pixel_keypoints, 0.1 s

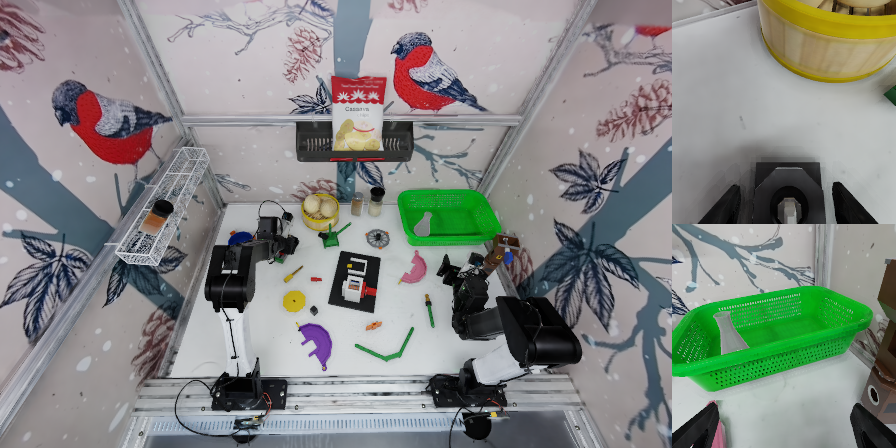R 420 128 916, 26 -63 73, 96 27 -11, 93. L -186 65 1086, 26 -5 96, 93 29 -24, 61. Camera 901, 1 -65 -76

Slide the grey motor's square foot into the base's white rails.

L440529500462528501446521499
